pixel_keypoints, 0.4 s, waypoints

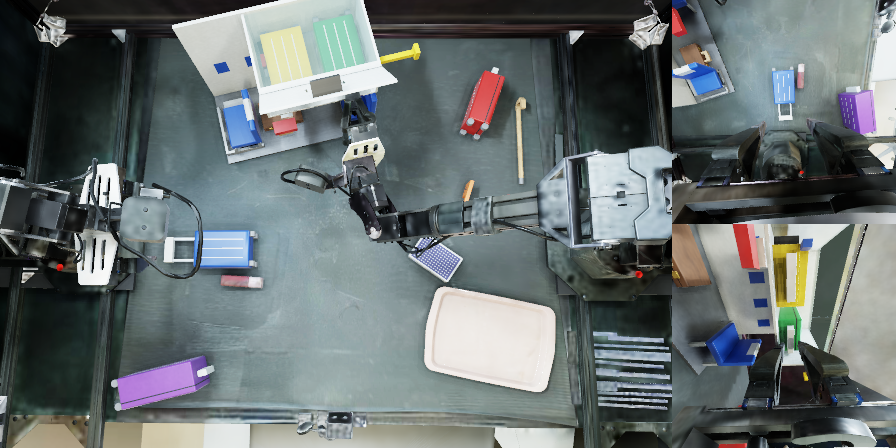R 26 -203 741, -25 -95 17, -1 -18 -98, 19. L -268 14 673, 31 16 94, 0 99 -16, 62. Camera 867, -1 -17 -99

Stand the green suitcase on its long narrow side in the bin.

R532407500514309497514295503 L247494500314557500317473500
